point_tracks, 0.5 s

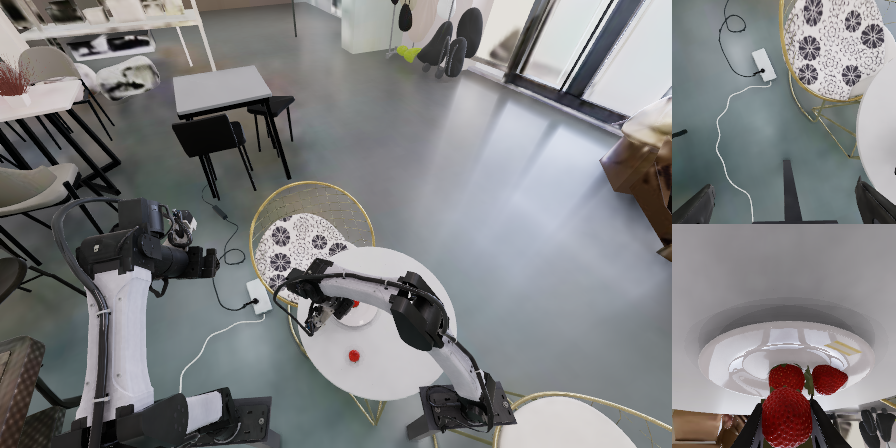R 29 246 833, 36 39 85, -65 -54 53, 29. L -331 101 634, 0 24 97, 100 -5 2, 92. Camera 837, -1 -68 -74
0: (330.6, 297.1, 0.731)
1: (350.6, 308.9, 0.820)
2: (340.0, 297.9, 0.845)
10: (164.4, 261.5, 0.517)
11: (219.6, 265.4, 0.635)
12: (171.9, 268.0, 0.633)

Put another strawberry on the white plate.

0: (330.5, 299.7, 0.742)
1: (350.1, 310.8, 0.831)
2: (339.7, 300.0, 0.857)
10: (164.4, 261.4, 0.517)
11: (219.6, 265.3, 0.635)
12: (171.9, 268.0, 0.633)
